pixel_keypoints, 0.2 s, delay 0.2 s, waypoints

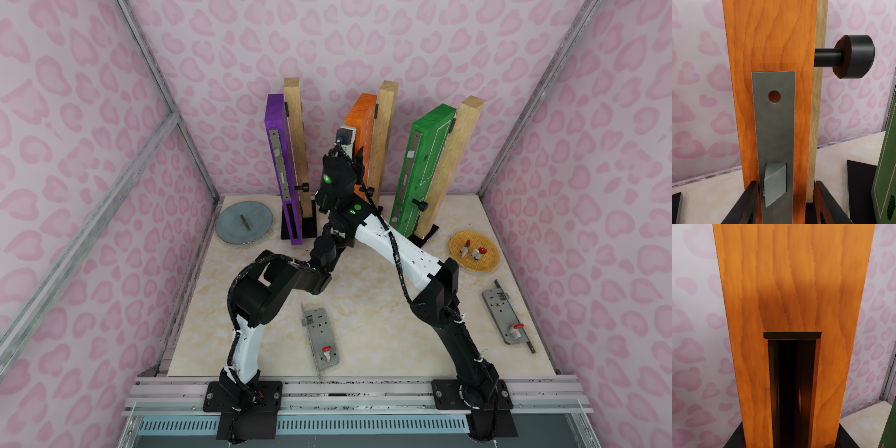R 47 -198 740, 36 -77 52, 93 28 -23, 40. L 42 -25 904, 39 -79 48, 92 30 -26, 35. Camera 883, 0 -63 -78

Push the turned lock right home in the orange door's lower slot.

R501436500514388494521391507 L497537506521500520502492521
